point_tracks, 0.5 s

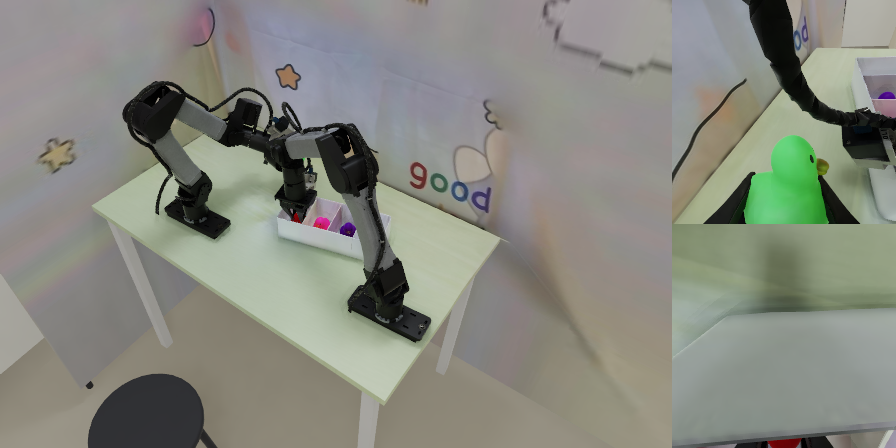R -106 -17 1450, 2 73 68, 93 24 -29, 23. L -109 -200 1506, 93 31 18, -15 80 -58, 43. Camera 1057, 0 -71 -71
0: (294.8, 184.3, 1.368)
1: (291.2, 216.1, 1.456)
2: (305.2, 219.7, 1.444)
10: (258.6, 140.7, 1.484)
11: (296.2, 162.8, 1.487)
12: (300.5, 147.2, 1.524)

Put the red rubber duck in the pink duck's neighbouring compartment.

0: (294.9, 186.2, 1.370)
1: (288.9, 217.4, 1.460)
2: (307.9, 222.0, 1.444)
10: (258.6, 140.8, 1.484)
11: (296.3, 162.5, 1.489)
12: (300.3, 147.6, 1.523)
